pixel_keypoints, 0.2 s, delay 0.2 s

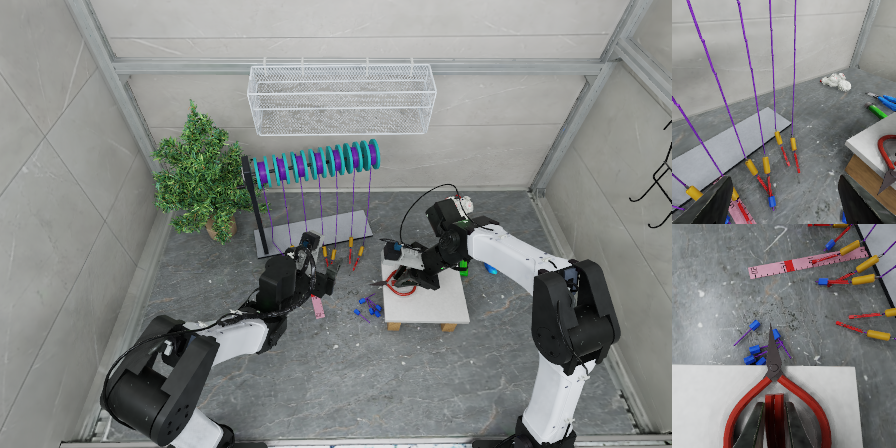R 149 134 916, -62 49 61, 0 -77 63, 14. L -27 73 886, 50 -48 72, 85 40 -33, 79. Camera 895, 0 -64 -77

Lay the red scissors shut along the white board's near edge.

R605553493566593499566581490 L458595501508564500470534503
